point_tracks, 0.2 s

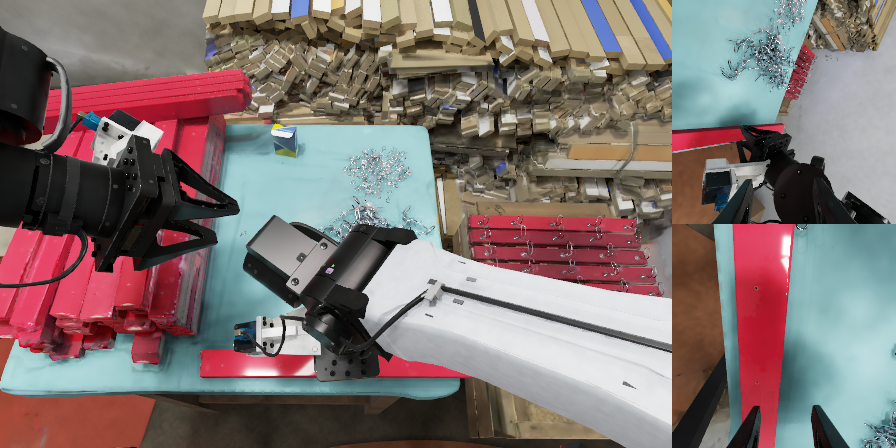R 4 147 505, -4 43 90, -8 -90 42, 38. L -115 -3 381, 71 16 69, 60 -64 -48, 43. Camera 569, 0 -48 -88
0: (345.8, 321.0, 0.396)
1: (341.4, 365.1, 0.492)
2: (337.6, 318.1, 0.517)
10: (67.3, 195.4, 0.299)
11: (230.8, 199.0, 0.366)
12: (200.4, 241.8, 0.397)

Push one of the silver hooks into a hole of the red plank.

0: (354.1, 269.8, 0.400)
1: (350.7, 296.4, 0.512)
2: (341.6, 267.0, 0.521)
10: (67.1, 195.4, 0.299)
11: (230.3, 199.4, 0.367)
12: (200.5, 241.4, 0.396)
